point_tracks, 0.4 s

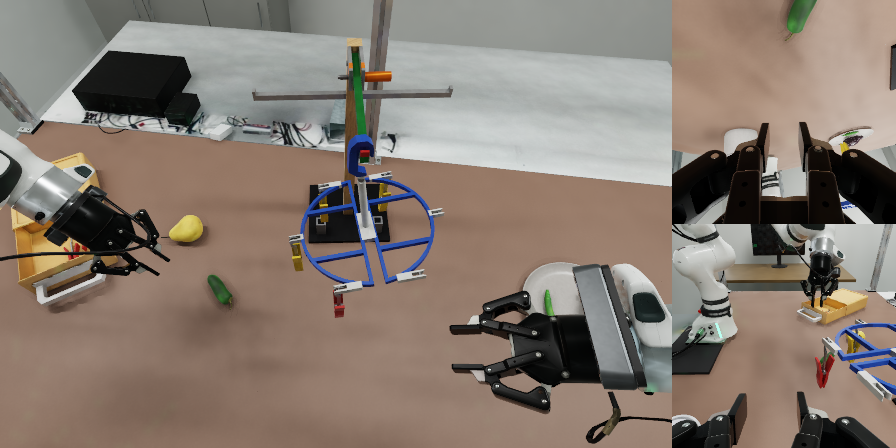R 161 162 472, -90 15 42, 13 -82 56, 46. L -336 76 687, 62 60 51, 48 -80 36, 28. Camera 839, 0 -57 -82
0: (567.3, 348.1, 0.422)
1: (461.6, 375.6, 0.453)
2: (458.2, 323.9, 0.491)
10: (97.5, 226.4, 0.626)
11: (166.2, 253.7, 0.696)
12: (149.6, 274.9, 0.679)

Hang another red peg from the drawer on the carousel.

0: (567.2, 348.1, 0.422)
1: (461.5, 375.6, 0.453)
2: (458.1, 324.0, 0.490)
10: (66.1, 207.0, 0.682)
11: (125.0, 243.3, 0.753)
12: (104.3, 259.2, 0.736)
